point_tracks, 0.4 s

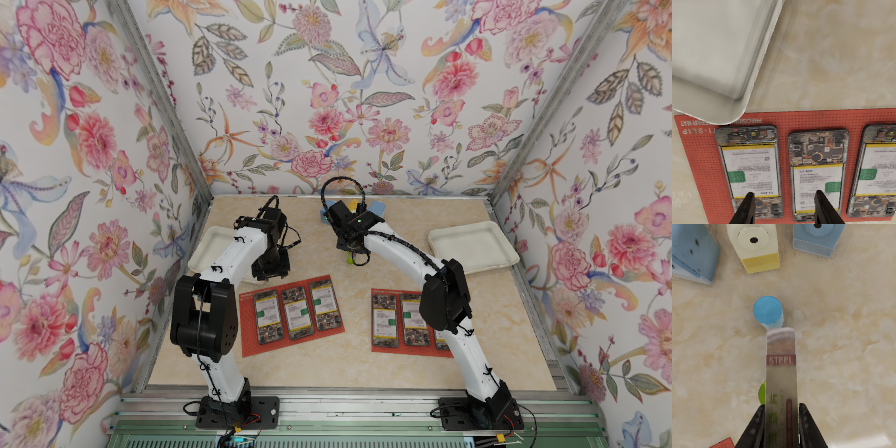R 63 61 980, 9 15 98, 98 17 -11, 18. L -182 155 911, -2 58 82, 97 -17 15, 38. Camera 913, 1 -63 -78
0: (354.7, 239.5, 0.862)
1: (349.9, 242.2, 0.982)
2: (361.6, 244.3, 0.978)
10: (268.2, 256.5, 0.813)
11: (284.4, 274.4, 0.915)
12: (264.8, 278.2, 0.907)

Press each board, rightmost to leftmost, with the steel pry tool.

0: (351.5, 236.3, 0.907)
1: (349.5, 236.6, 1.027)
2: (356.9, 237.6, 1.025)
10: (268.2, 256.4, 0.813)
11: (284.4, 274.3, 0.915)
12: (264.8, 278.2, 0.906)
